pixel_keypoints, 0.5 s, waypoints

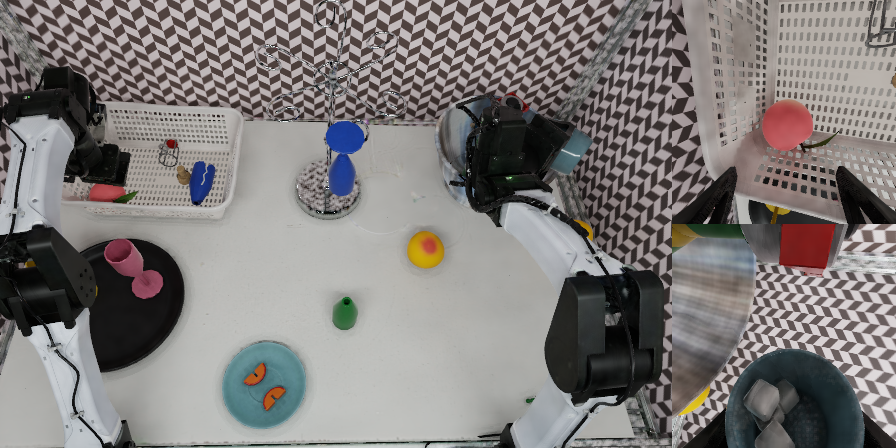R 381 -135 800, 81 -33 48, 16 -66 -73, 77. L -451 -85 868, -24 30 92, 97 7 23, 83. Camera 851, 3 -49 -87

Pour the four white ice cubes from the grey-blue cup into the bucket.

R662402512706399480708353539 L245390500294436501231429499
